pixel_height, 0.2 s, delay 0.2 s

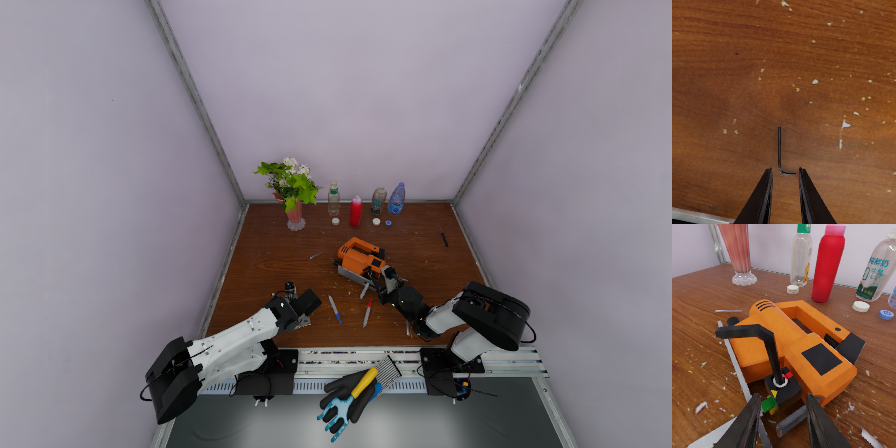R 170 811 386, -47 31 83, 87 -1 50, 36. L -140 842 252, -8 94 33, 97 0 22, 20. Camera 895, 1 78 63, 100 -1 0

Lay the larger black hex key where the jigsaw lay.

R377275104508498506499 L296316053500500500499
